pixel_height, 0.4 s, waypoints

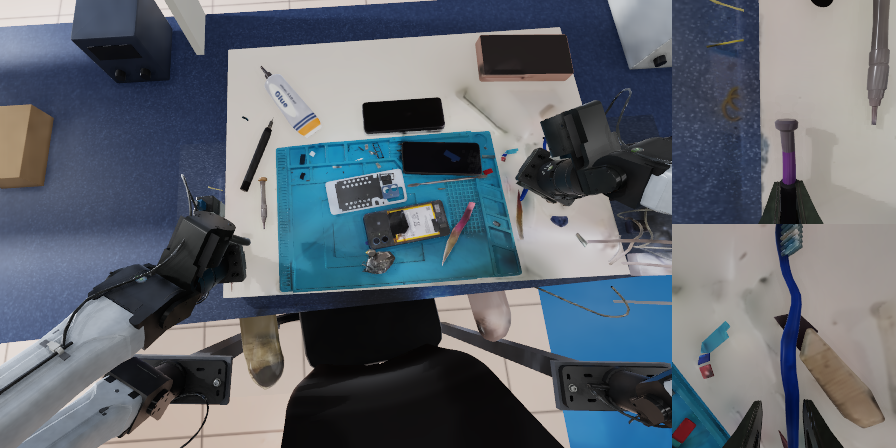R 393 590 225, 16 93 33, 86 3 -51, 30. L -209 591 75, 0 93 37, 100 -3 7, 11. Camera 608, -1 98 22, 100 1 0

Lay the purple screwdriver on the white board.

R530185007495498499501 L231254011498499502489
